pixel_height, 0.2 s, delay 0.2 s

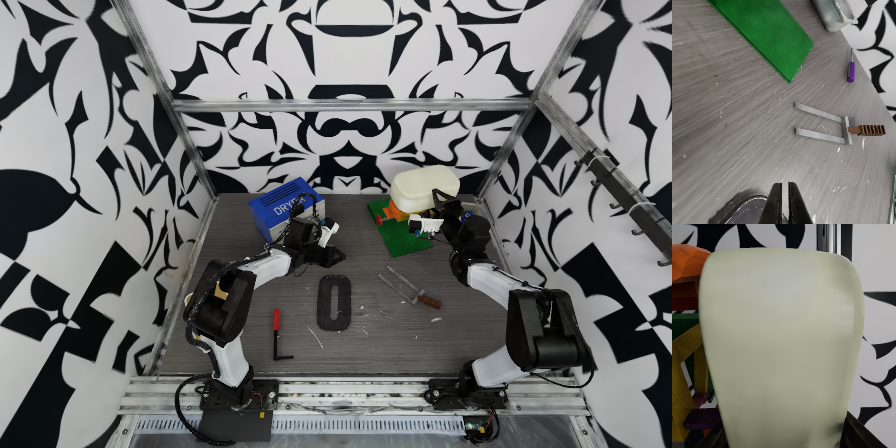R 295 628 589, -30 -2 95, 0 -100 -2, 69. L 22 786 487, 80 54 25, 58 -60 -55, 6. Camera 894, 0 78 62, 100 0 0

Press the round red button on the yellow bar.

R433200266500500500460 L354232155573510494494
